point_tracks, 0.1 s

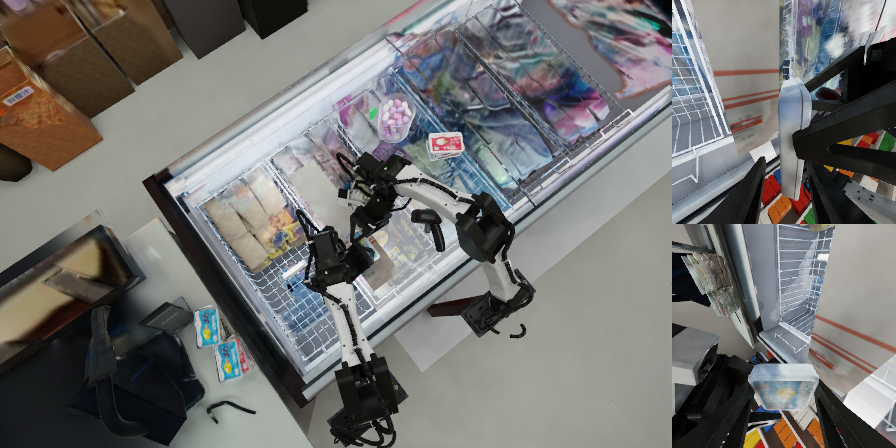R 63 34 1132, -44 77 47, 53 -21 83, 60. L 77 86 1117, 52 -18 84, 61 -61 -51, 42. Camera 1620, 0 -23 -97
0: (381.5, 200.9, 1.076)
1: (352.2, 240.2, 1.099)
2: (366.6, 233.3, 1.165)
10: (342.1, 268.9, 1.017)
11: (372.7, 249.9, 1.102)
12: (357.7, 263.4, 1.133)

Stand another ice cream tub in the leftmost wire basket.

0: (381.7, 201.0, 1.079)
1: (352.9, 240.0, 1.104)
2: (366.6, 233.4, 1.166)
10: (342.2, 268.7, 1.013)
11: (373.1, 248.9, 1.097)
12: (358.0, 262.1, 1.129)
